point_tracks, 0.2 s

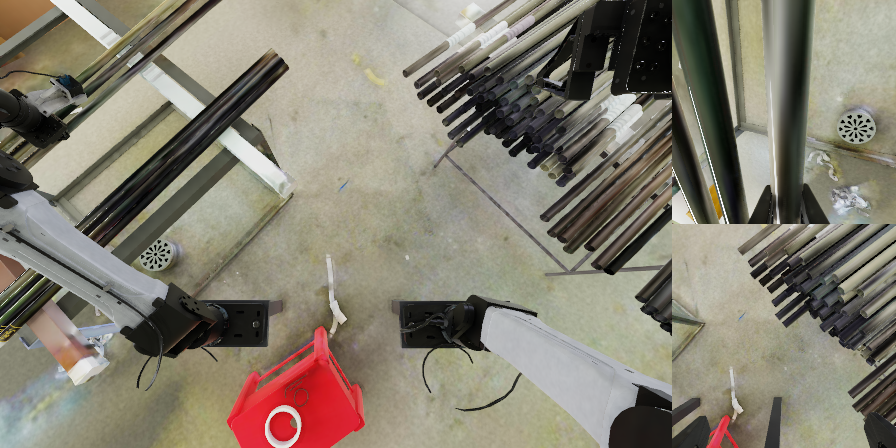R 264 -151 277, 0 -25 97, 100 0 0, 95. L -623 -205 610, -27 0 96, 73 65 20, 17. Camera 539, -1 -23 -97
0: (781.6, 19.7, 0.160)
1: (538.4, 76.6, 0.277)
2: (651.0, 76.3, 0.277)
10: (12.3, 111.8, 0.495)
11: (67.1, 138.9, 0.614)
12: (51.5, 127.0, 0.607)

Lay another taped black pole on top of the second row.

0: (781.4, 19.6, 0.160)
1: (538.2, 76.6, 0.277)
2: (650.6, 76.3, 0.277)
10: (-3.8, 103.8, 0.473)
11: (52.5, 130.7, 0.591)
12: (43.8, 124.1, 0.587)
